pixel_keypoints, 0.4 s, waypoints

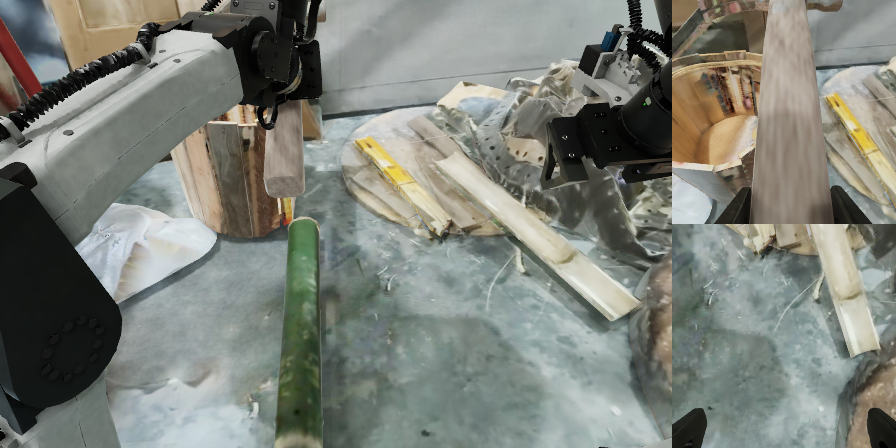R 286 -53 461, -2 40 92, 100 -8 6, 94. L -74 -209 581, -5 -27 96, 100 -7 3, 47. Camera 581, -3 -76 -65

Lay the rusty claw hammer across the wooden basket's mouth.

R834324500 L362172531393183514378186519
